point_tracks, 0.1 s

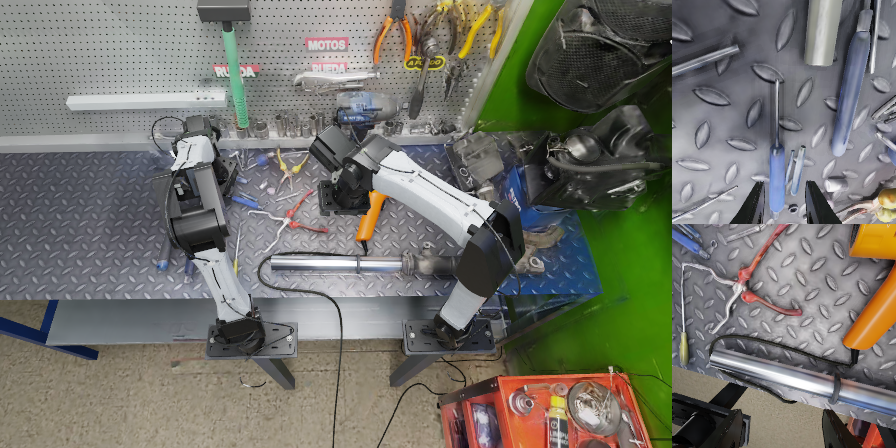R -1 -30 875, -24 33 91, 96 -3 26, 53. L -291 -96 1058, 4 28 96, 33 -91 25, 28. Camera 949, 1 -47 -88
0: (349.9, 188.4, 0.765)
1: (319.3, 210.8, 0.866)
2: (351.0, 210.0, 0.885)
10: (213.0, 170.0, 0.943)
11: (231.8, 180.5, 1.064)
12: (224.6, 196.4, 1.052)

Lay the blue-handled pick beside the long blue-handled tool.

0: (364.4, 184.7, 0.756)
1: (333.3, 206.2, 0.859)
2: (365.7, 203.9, 0.877)
10: (216.4, 173.6, 0.947)
11: (235.1, 184.9, 1.067)
12: (227.8, 200.3, 1.055)
